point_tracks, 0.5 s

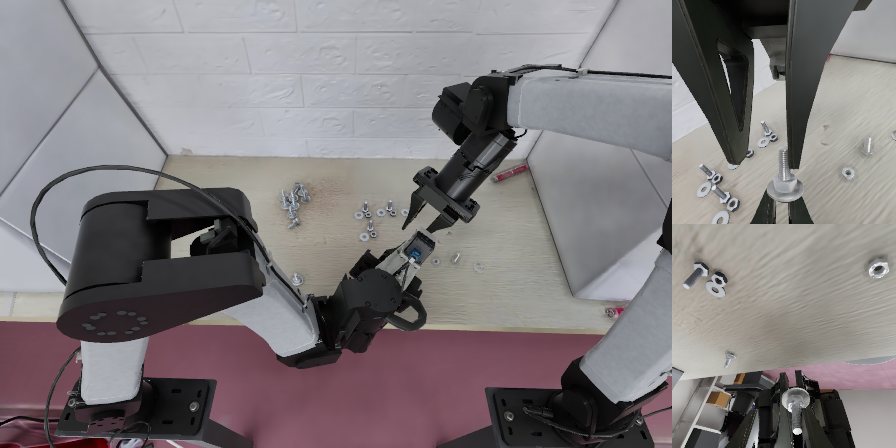R 128 10 568, -48 70 52, 73 65 -20, 28. L 115 42 585, 52 -56 64, 79 61 -10, 10. Camera 569, -1 -60 -80
0: (464.6, 172.5, 0.505)
1: (403.5, 220.8, 0.573)
2: (426.4, 240.1, 0.563)
10: (372.6, 300.0, 0.508)
11: (412.3, 254.9, 0.583)
12: (398.1, 243.9, 0.586)

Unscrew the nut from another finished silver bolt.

0: (463.6, 179.6, 0.509)
1: (403.7, 228.1, 0.575)
2: (426.8, 247.1, 0.564)
10: (372.6, 299.8, 0.507)
11: (410.0, 252.8, 0.583)
12: (400.3, 245.4, 0.585)
